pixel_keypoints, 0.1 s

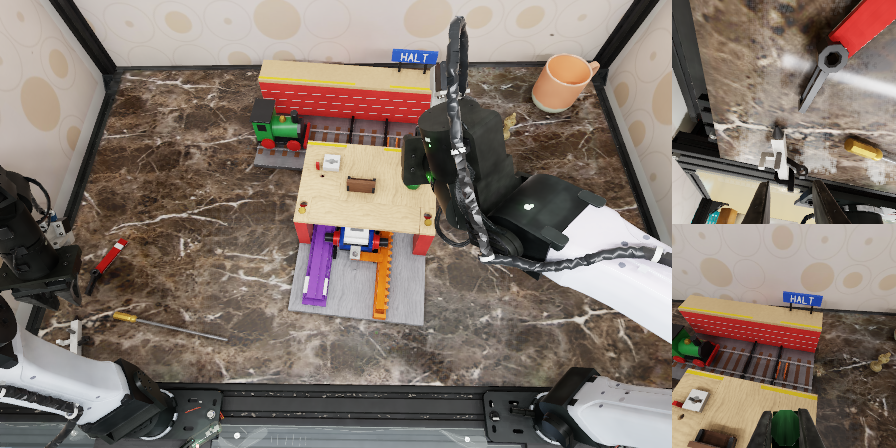R 130 -130 561, -6 -59 81, 100 -9 0, 18. L -444 124 656, -1 74 68, 97 -16 19, 28. Camera 702, -3 -43 -90

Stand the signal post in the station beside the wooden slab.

R616425507586365507599363507 L185544488241610496211619496
